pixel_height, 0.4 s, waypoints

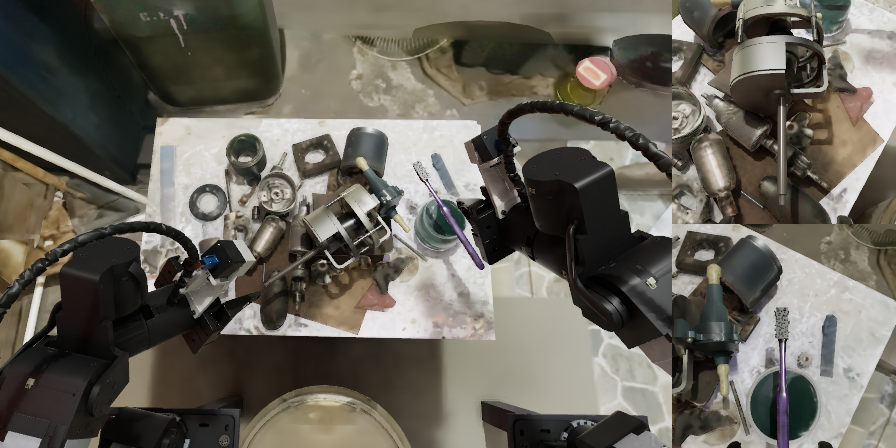R 172 575 191, -31 76 57, 88 0 48, 34. L -126 599 89, 63 66 42, 56 -2 -83, 44. Camera 778, -1 96 27, 100 1 0

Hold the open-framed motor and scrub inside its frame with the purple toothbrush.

R487215206488499494501 L242282180500500500501
